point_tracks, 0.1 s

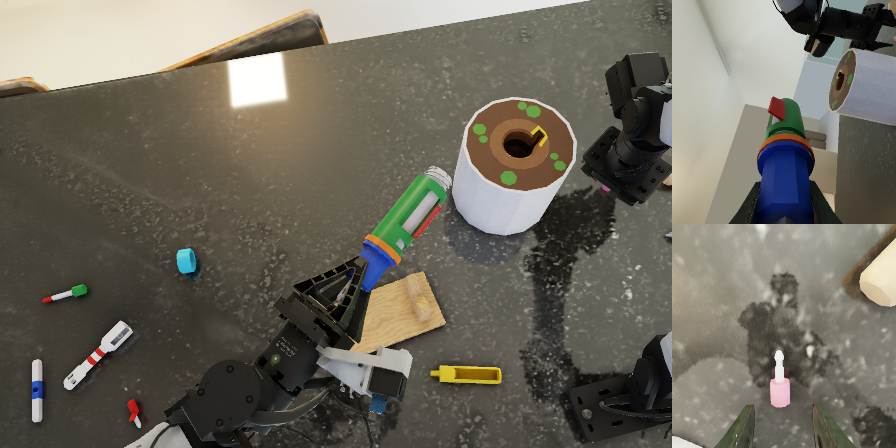R 419 -60 874, 20 28 94, 69 64 -34, 40. L 27 52 620, 63 -76 17, 29 43 86, 30. Camera 844, -8 -38 -92
0: (634.0, 153.6, 0.761)
1: (594.7, 172.6, 0.884)
2: (628.2, 196.8, 0.864)
10: (289.7, 360.8, 0.600)
11: (366.9, 280.1, 0.642)
12: (355.4, 263.6, 0.599)

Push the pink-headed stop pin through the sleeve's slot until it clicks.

0: (632.4, 154.8, 0.769)
1: (593.2, 173.0, 0.892)
2: (626.5, 196.3, 0.873)
10: (289.7, 360.8, 0.600)
11: (363.6, 275.4, 0.629)
12: (359.0, 268.8, 0.612)
